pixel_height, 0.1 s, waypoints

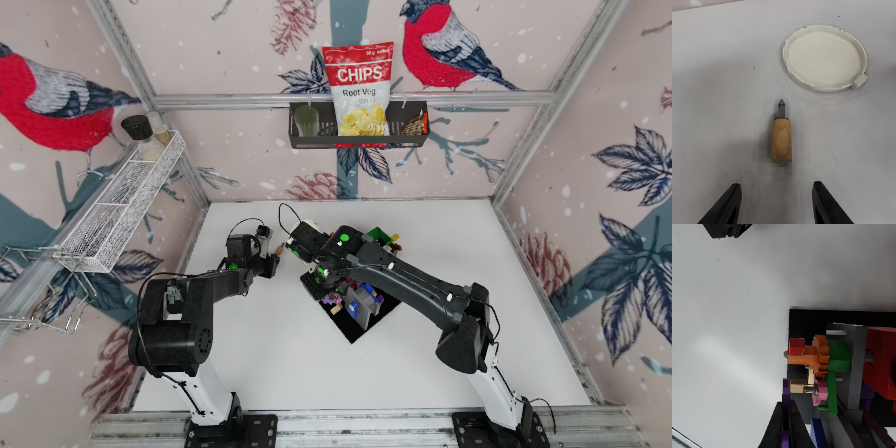R -45 641 341, -20 95 23, 77 1 64, 5. L -221 754 502, 20 67 71, 96 0 -28, 50. Camera 798, -1 76 65, 100 1 0

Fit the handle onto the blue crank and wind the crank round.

R321285158500500500495 L272254041501500500501
